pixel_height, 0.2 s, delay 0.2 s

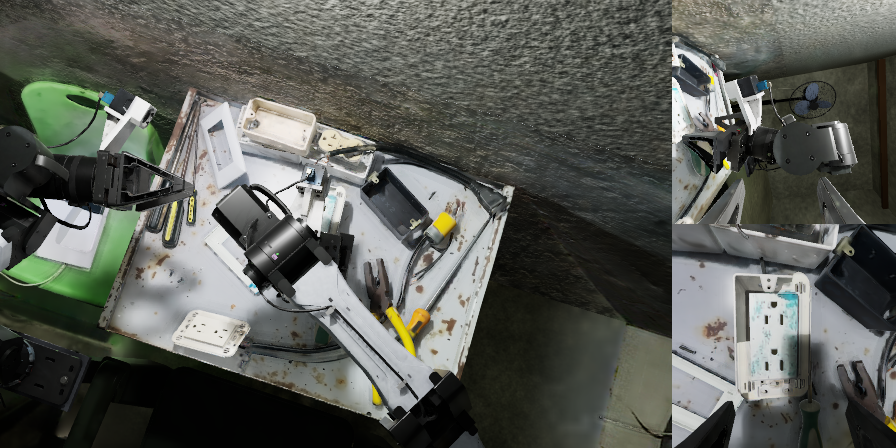R -30 1030 209, 19 94 30, 97 -12 -23, 79. L -194 878 252, 100 1 -8, 0 -99 -17, 54. Camera 1121, 0 97 23, 100 0 0

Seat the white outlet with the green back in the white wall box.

R313241136512500504501 L179187243500500500499
